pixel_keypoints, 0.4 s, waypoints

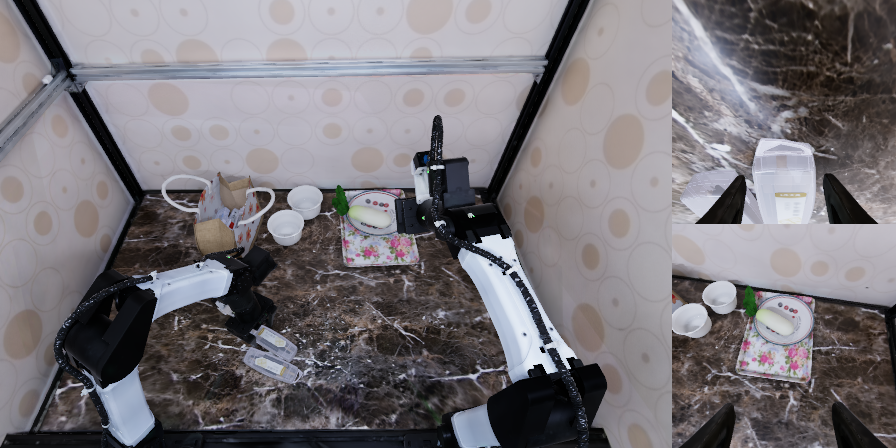R 165 -31 786, -12 -14 98, 98 -15 10, 71. L -182 260 908, 15 70 69, 51 -66 56, 55. Camera 882, 0 -65 -76

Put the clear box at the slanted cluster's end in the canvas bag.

R601488500557483500601473500 L409620506432643505415678509
